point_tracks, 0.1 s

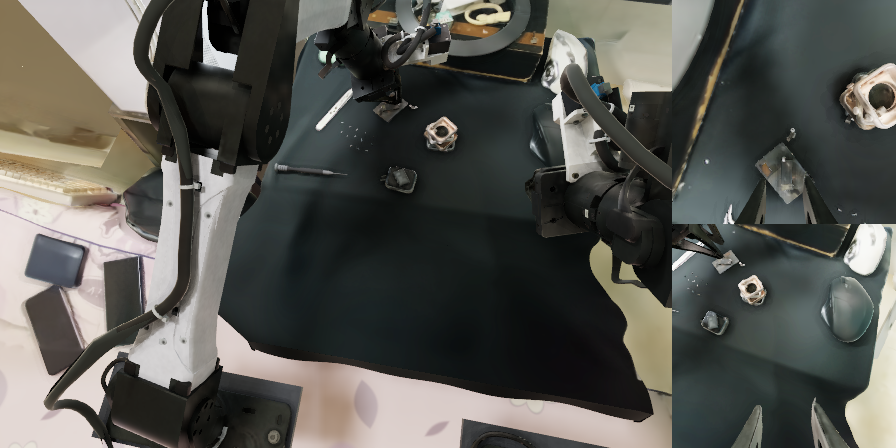R 244 -44 543, -4 -25 97, 99 -14 0, 33. L 91 -210 748, 50 25 83, 10 94 -34, 24. Camera 681, -9 -34 -94
0: (610.9, 207.8, 0.427)
1: (525.3, 188.7, 0.543)
2: (571.1, 182.0, 0.543)
10: (358.5, 49.0, 0.648)
11: (395.3, 103.1, 0.740)
12: (391.4, 79.5, 0.755)

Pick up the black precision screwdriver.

0: (610.5, 207.6, 0.427)
1: (524.9, 188.6, 0.543)
2: (571.0, 181.8, 0.543)
10: (341.9, 19.2, 0.576)
11: (382.9, 85.0, 0.670)
12: (379.7, 52.7, 0.685)
